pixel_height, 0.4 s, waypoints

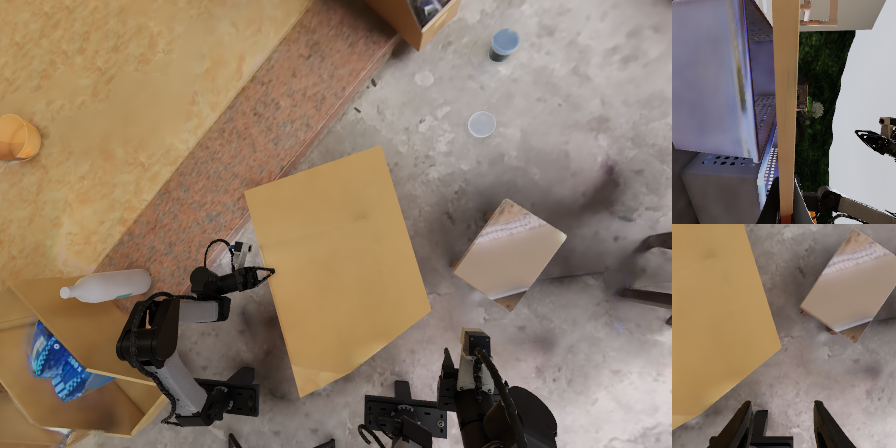R 130 602 -203, 1 90 43, 100 0 -2, 43. L -336 880 -83, 96 8 27, 8 -100 1, 6. Camera 1021, -16 99 6, 99 16 0

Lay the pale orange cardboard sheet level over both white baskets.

R460356419500500500501 L274275130496505498494
